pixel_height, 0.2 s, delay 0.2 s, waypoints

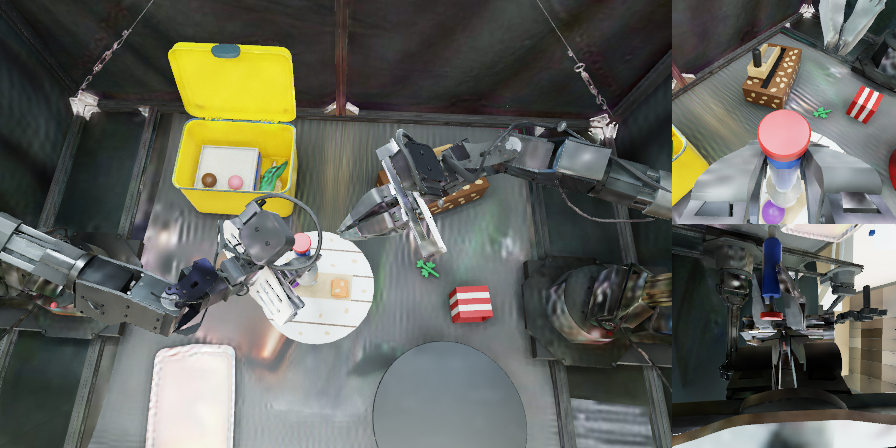R 13 545 210, -87 37 -33, 36 1 -93, 0. L -41 621 210, 66 56 51, 61 0 -79, 22. Camera 871, 0 93 37, 100 0 0

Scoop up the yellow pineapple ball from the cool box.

R347230326500500499501 L314256247500502498486
